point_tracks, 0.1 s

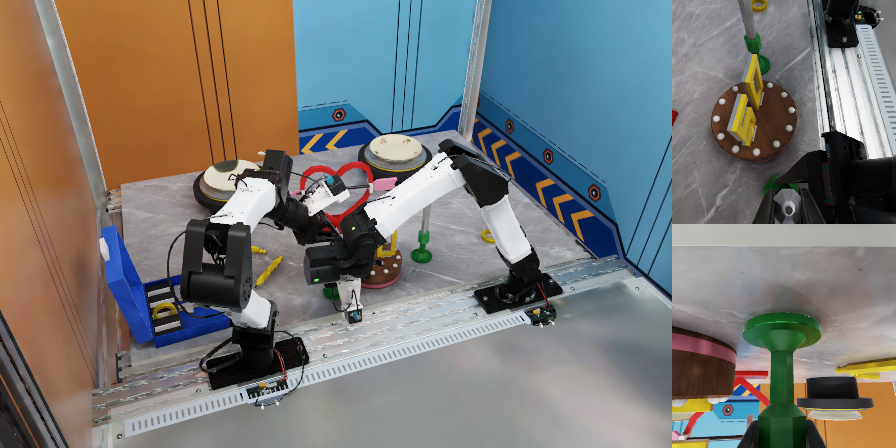R -2 106 1275, -24 16 96, -95 19 -27, 26. L -6 22 1208, 72 37 58, 32 56 -76, 16. Camera 920, 0 -80 -60
0: (348.9, 266.6, 1.160)
1: (344.6, 269.4, 1.281)
2: (325.1, 273.7, 1.269)
10: (289.6, 212.6, 1.139)
11: (336.0, 239.5, 1.195)
12: (330.6, 229.6, 1.222)

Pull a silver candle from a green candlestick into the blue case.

0: (349.3, 267.7, 1.162)
1: (340.0, 271.8, 1.280)
2: (331.5, 273.7, 1.274)
10: (289.9, 208.4, 1.136)
11: (335.3, 232.3, 1.199)
12: (332.2, 226.8, 1.214)
